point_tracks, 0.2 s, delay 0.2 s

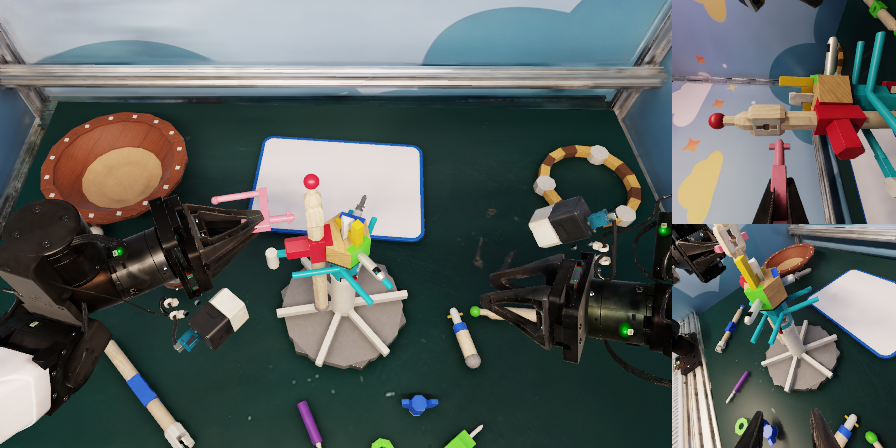R 178 75 539, -82 -8 56, 52 -50 69, 31. L -92 -1 528, 90 -35 25, 1 61 80, 10. Camera 703, 1 -54 -84
0: (624.6, 312.2, 0.472)
1: (491.5, 306.5, 0.522)
2: (505.0, 278.9, 0.557)
10: (138.4, 264.1, 0.498)
11: (252.7, 231.2, 0.540)
12: (248.6, 214.4, 0.516)

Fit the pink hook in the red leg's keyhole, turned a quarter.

0: (624.6, 312.1, 0.472)
1: (491.3, 306.7, 0.521)
2: (505.2, 278.4, 0.557)
10: (136.9, 261.6, 0.492)
11: (251.8, 224.6, 0.527)
12: (248.8, 213.7, 0.511)
